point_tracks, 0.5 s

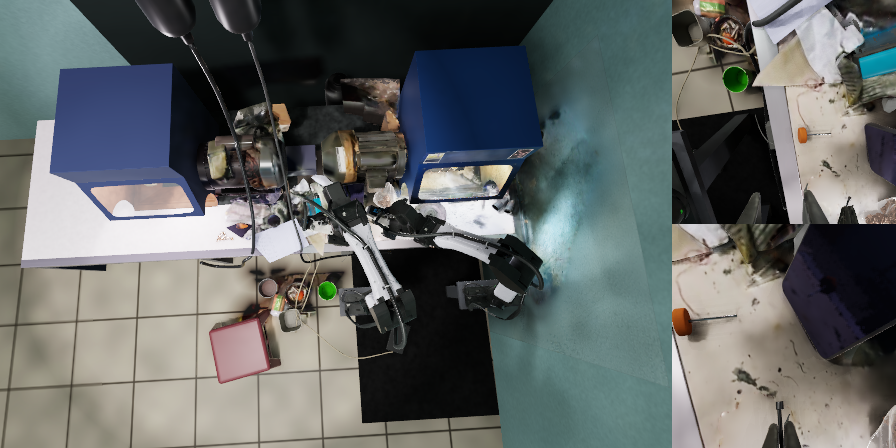R 137 -8 1154, -63 -8 77, 34 -92 18, 2. L -1 31 1015, -18 23 96, 11 -96 25, 21. Camera 1190, 0 -18 -98
0: (401.4, 224.4, 1.061)
1: (373.8, 224.5, 1.152)
2: (375.8, 218.8, 1.156)
10: (343.6, 225.3, 0.900)
11: (336.5, 227.6, 1.020)
12: (335.0, 240.4, 1.010)

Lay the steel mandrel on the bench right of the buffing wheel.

0: (402.4, 223.7, 1.047)
1: (373.7, 222.8, 1.136)
2: (375.6, 217.5, 1.139)
10: (343.7, 225.4, 0.900)
11: (336.5, 227.7, 1.020)
12: (335.0, 240.3, 1.010)
